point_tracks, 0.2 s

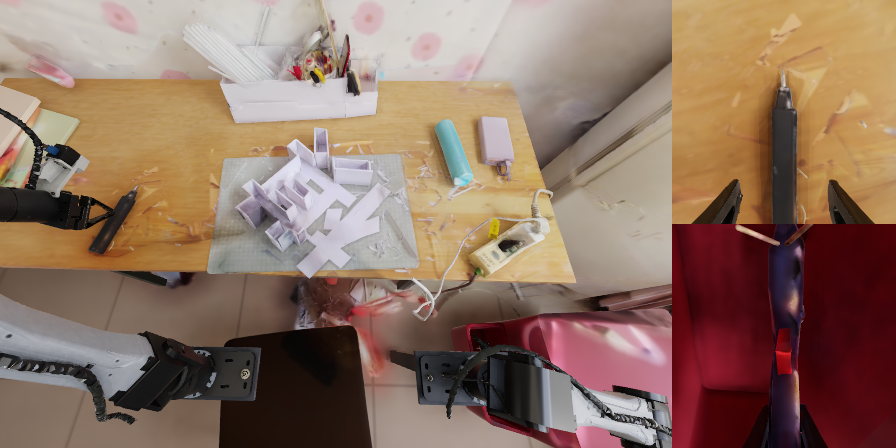R 526 510 867, 37 42 83, 91 -36 -23, 21. L -508 -32 563, 13 0 99, 97 22 -12, 63. Camera 1291, -1 -40 -92
0: (503.4, 384.0, 0.768)
1: (491.5, 382.6, 0.871)
2: (504.7, 379.8, 0.862)
10: (21.5, 205.4, 0.444)
11: (112.1, 213.3, 0.558)
12: (78.5, 204.9, 0.568)

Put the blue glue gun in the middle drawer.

0: (499.1, 381.8, 0.780)
1: (490.6, 379.9, 0.882)
2: (496.9, 378.5, 0.878)
10: (21.6, 205.4, 0.444)
11: (112.2, 213.4, 0.558)
12: (78.3, 205.0, 0.568)
